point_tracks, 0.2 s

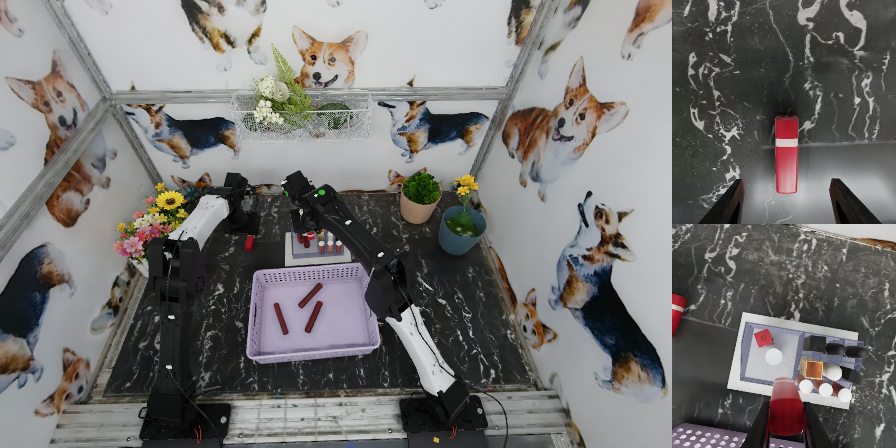R -78 -1 944, -13 18 97, 96 -21 17, 22. L -296 24 1048, 1 38 93, 100 2 -1, 61. Camera 889, 0 -64 -77
0: (312.2, 215.4, 0.827)
1: (302.9, 225.2, 0.940)
2: (316.7, 222.1, 0.947)
10: (235.9, 216.9, 0.937)
11: (258.9, 231.5, 1.048)
12: (234.7, 231.1, 1.049)

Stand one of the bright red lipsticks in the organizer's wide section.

0: (312.1, 215.2, 0.826)
1: (304.4, 224.1, 0.940)
2: (314.7, 221.8, 0.946)
10: (235.6, 216.3, 0.935)
11: (258.7, 230.7, 1.046)
12: (234.6, 230.4, 1.047)
